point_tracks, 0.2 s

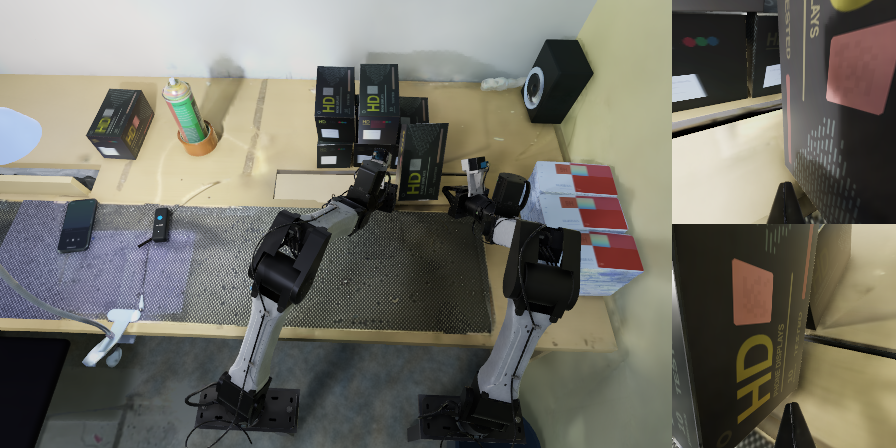R 284 -86 1062, -51 -43 75, 86 -18 48, 0. L 134 -92 1076, 47 -28 84, 88 23 -41, 0. Camera 950, -1 -49 -87
0: (482.6, 209.0, 0.972)
1: (443.7, 191.0, 1.057)
2: (449.4, 189.9, 1.067)
10: (369.0, 199.6, 0.975)
11: (391.0, 189.6, 1.072)
12: (383.9, 188.1, 1.080)

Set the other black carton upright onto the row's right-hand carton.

0: (481.0, 210.1, 0.972)
1: (442.1, 192.5, 1.057)
2: (447.8, 191.3, 1.067)
10: (370.3, 198.5, 0.966)
11: (392.7, 188.1, 1.061)
12: (385.4, 186.6, 1.070)
